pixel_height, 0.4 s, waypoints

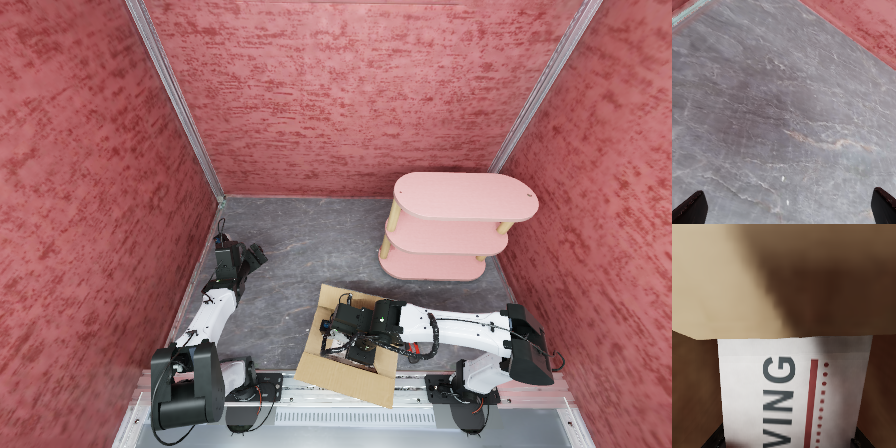R 64 797 211, -19 98 5, 26 0 97, 56. L -282 770 481, -7 61 79, 83 -40 38, 96. Camera 899, 1 78 63, 100 -1 0

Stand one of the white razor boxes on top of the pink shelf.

R358336203500500501496 L248257129
